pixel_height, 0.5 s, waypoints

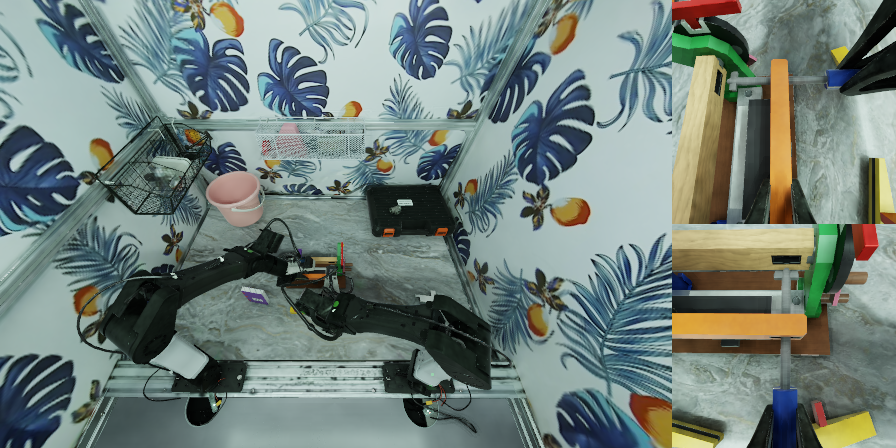R -12 728 280, -2 77 64, 100 2 1, 16. L -106 714 344, 68 73 7, 0 10 -99, 14. Camera 808, 0 78 63, 100 0 0

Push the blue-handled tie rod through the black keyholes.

R331294079500501499484 L305276093500500500486
